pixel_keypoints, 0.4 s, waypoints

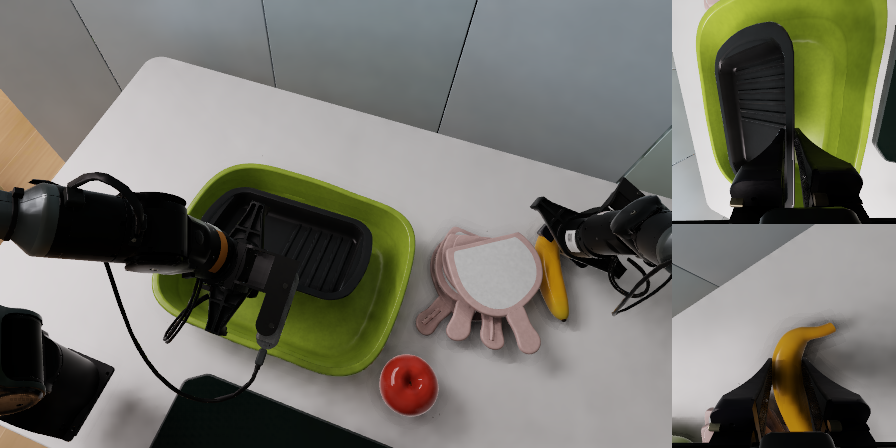R 360 22 757, -2 3 100, 75 66 0, 35. L -99 70 625, 25 24 94, -31 94 -16, 9. Camera 700, 0 -47 -88

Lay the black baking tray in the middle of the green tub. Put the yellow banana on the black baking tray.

R760519500707506500728533500 L388566513428600510433579508
